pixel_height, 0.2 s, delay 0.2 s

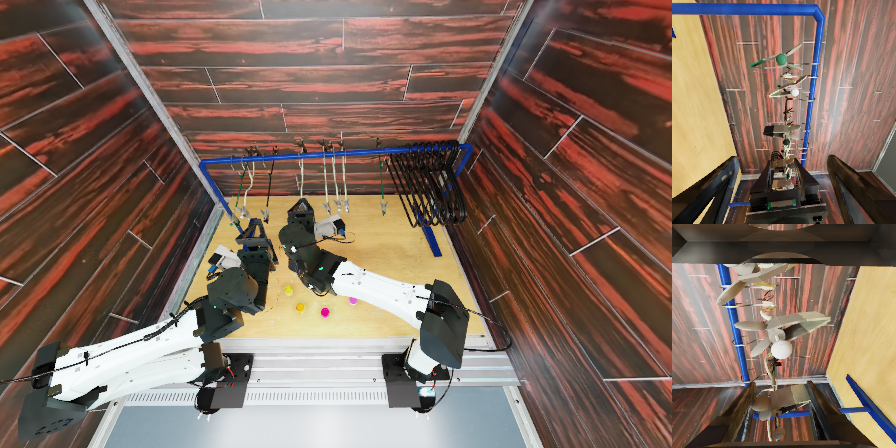R -95 445 409, -6 4 100, 1 100 -4, 54. L -197 445 320, -8 -4 100, 1 -100 -4, 90. Camera 796, 0 79 62, 100 0 0

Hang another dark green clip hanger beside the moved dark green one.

R305208356501500502488 L263234349500500500499
